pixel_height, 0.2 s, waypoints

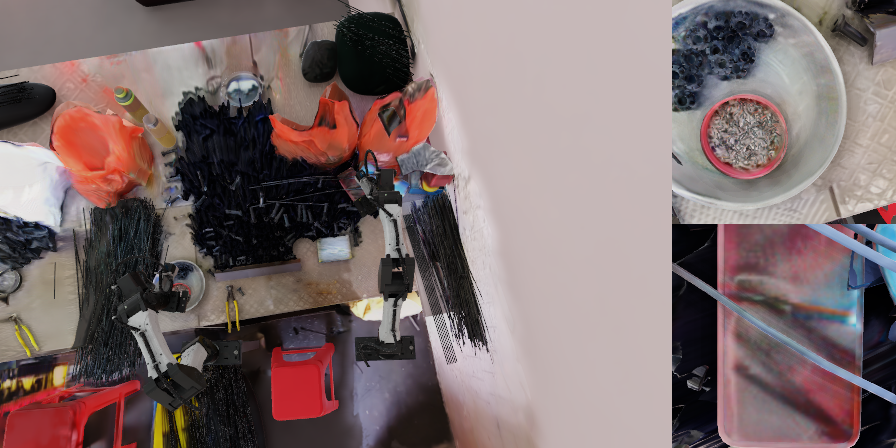R 119 1329 455, -26 91 32, 82 3 58, 90. L -534 1282 104, 5 97 24, 99 0 -17, 93. Camera 1419, 0 96 26, 100 0 0

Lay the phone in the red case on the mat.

R366198074502502499501 L174295137500500500501
